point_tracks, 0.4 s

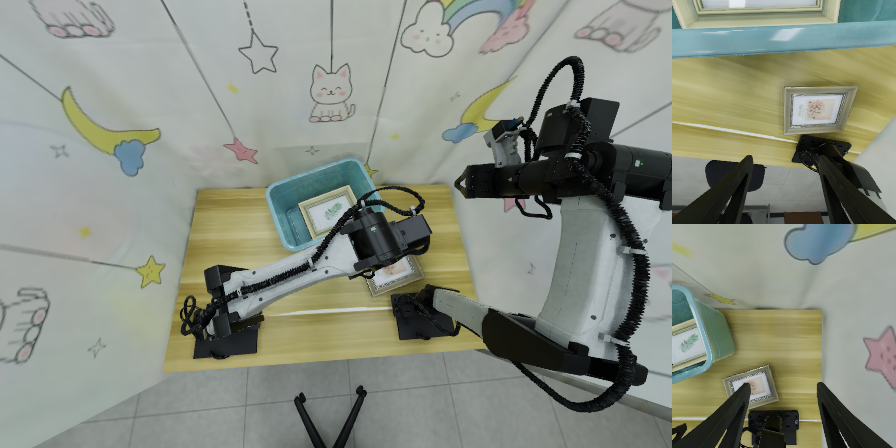R 324 -96 485, -6 -14 99, 100 -3 6, 67. L 77 92 532, 8 28 96, 93 -36 3, 67. Camera 722, 4 -33 -94
0: (521.4, 179.5, 0.366)
1: (455.2, 183.5, 0.482)
2: (490.7, 182.8, 0.487)
10: (369.0, 253.1, 0.417)
11: (381.2, 253.5, 0.533)
12: (349.9, 265.9, 0.531)

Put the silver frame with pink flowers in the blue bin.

0: (521.5, 179.5, 0.366)
1: (455.1, 183.6, 0.482)
2: (490.8, 182.8, 0.487)
10: (384.1, 265.5, 0.456)
11: (388.9, 265.2, 0.575)
12: (360.0, 277.0, 0.565)
